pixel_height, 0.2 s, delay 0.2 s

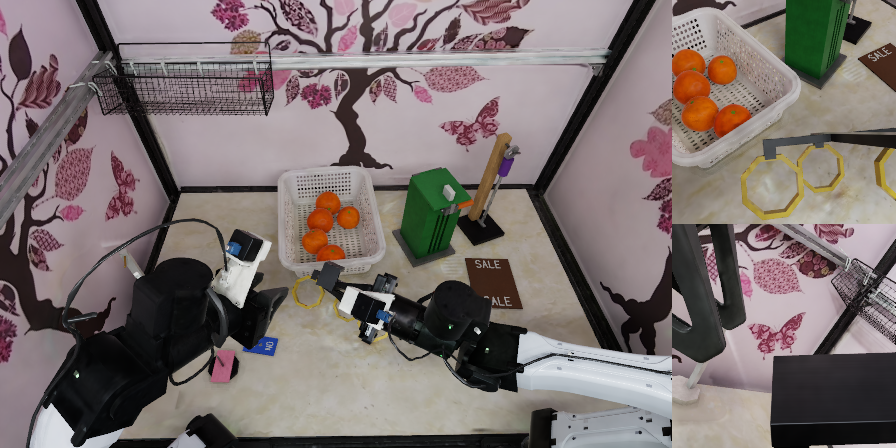R -8 514 316, -89 -5 44, 40 -54 74, 8. L -104 501 308, 50 47 73, 83 -1 -56, 45. Camera 873, 0 76 65, 100 1 0

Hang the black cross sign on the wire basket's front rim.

R332269370457504518492 L271283381504503498501
